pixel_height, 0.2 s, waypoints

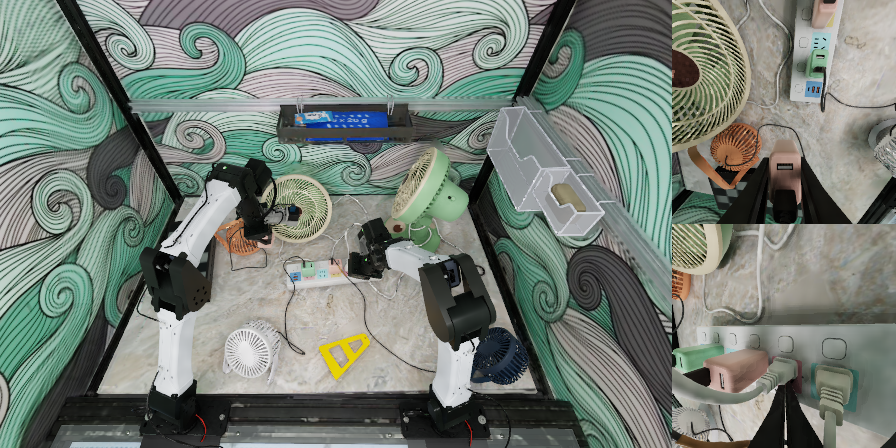R 35 822 508, -48 84 24, 88 47 10, 0. L -208 686 544, 13 99 9, 18 6 -98, 26. Camera 867, -1 76 65, 100 2 0

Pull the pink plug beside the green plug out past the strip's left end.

R353275038496500498500 L250248133491492539474
